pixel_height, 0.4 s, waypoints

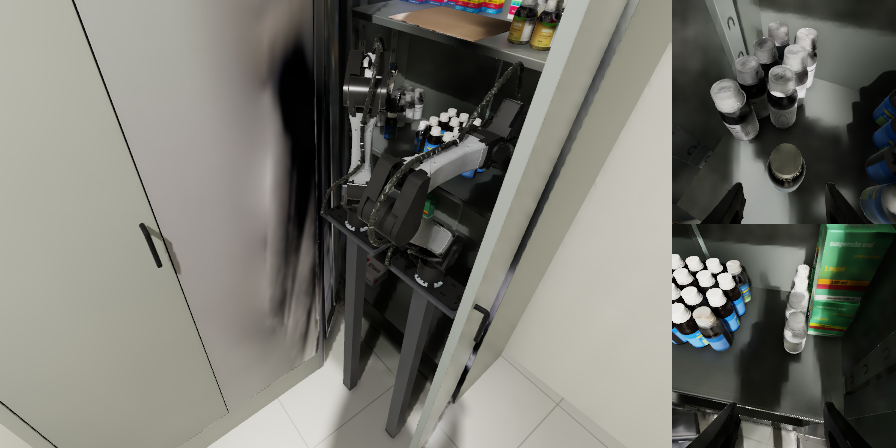R 421 499 807, 55 52 65, 77 0 -64, 56. L 179 551 1237, 38 53 76, 89 0 -45, 55. Camera 696, 0 66 75, 100 0 0

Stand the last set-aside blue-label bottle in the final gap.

R509159197500500500501 L386113122501503499501
